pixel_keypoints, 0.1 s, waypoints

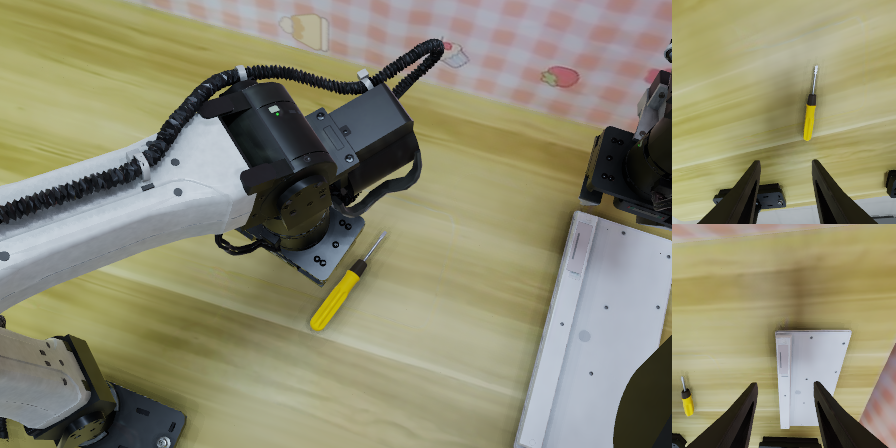R 289 -20 712, -1 31 95, 94 33 -10, 55. L -32 18 674, 2 25 97, 83 54 -16, 50. Camera 764, 0 -34 -94

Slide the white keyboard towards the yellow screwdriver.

R816414539734468531799501531 L485517549515592539463540538
